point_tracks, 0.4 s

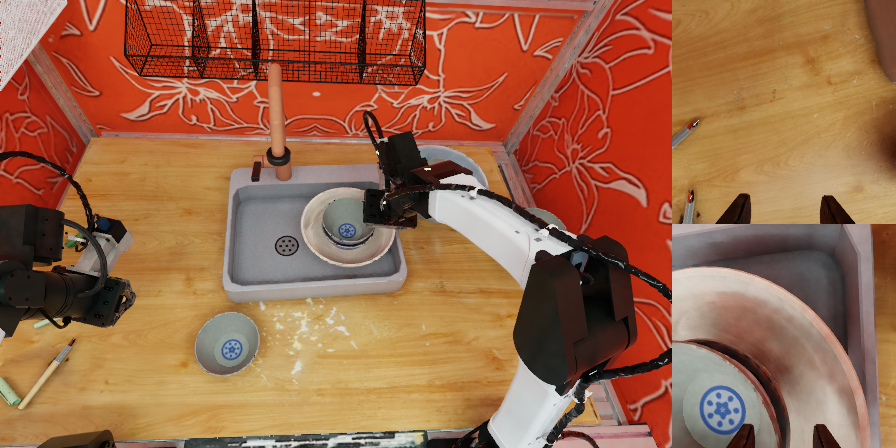R 83 -14 756, -23 18 96, 97 10 22, 32. L -352 117 584, 2 21 98, 97 22 -6, 39. Camera 717, 7 -56 -83
0: (398.9, 204.3, 0.642)
1: (363.9, 216.2, 0.751)
2: (387.7, 218.8, 0.762)
10: (60.9, 295.7, 0.467)
11: (134.6, 301.2, 0.582)
12: (100.4, 292.8, 0.586)

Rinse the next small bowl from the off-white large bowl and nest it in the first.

0: (397.7, 205.7, 0.644)
1: (362.7, 217.4, 0.752)
2: (386.7, 219.9, 0.764)
10: (60.9, 295.7, 0.467)
11: (134.4, 301.2, 0.582)
12: (100.6, 293.0, 0.586)
